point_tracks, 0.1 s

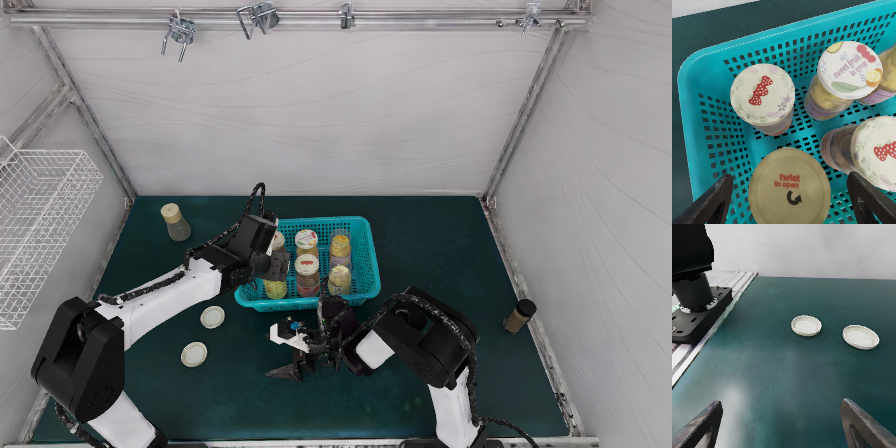R -142 287 832, -96 26 13, -12 -75 65, 83. L -156 85 902, 13 1 99, 98 18 -13, 78. Camera 895, 1 -65 -76
0: (323.3, 342.2, 0.817)
1: (271.5, 377.9, 0.798)
2: (271.2, 332.4, 0.866)
10: (252.9, 264.4, 0.783)
11: (290.2, 263.5, 0.895)
12: (251.1, 255.7, 0.908)

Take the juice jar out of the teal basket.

0: (323.4, 342.3, 0.817)
1: (271.5, 378.3, 0.798)
2: (271.3, 332.2, 0.866)
10: (253.6, 268.6, 0.792)
11: (289.8, 268.2, 0.905)
12: (251.0, 260.1, 0.917)
